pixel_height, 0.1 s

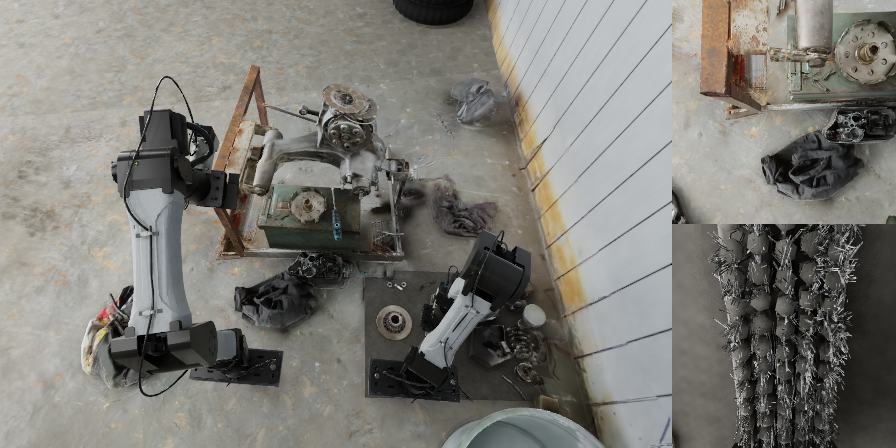R 306 1043 269, 2 100 -1, 96 -3 -29, 33. L -238 596 426, 5 88 48, 100 -1 -10, 92. Camera 1110, 2 86 51, 100 -2 0

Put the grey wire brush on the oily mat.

R434326059501496498482 L214193514
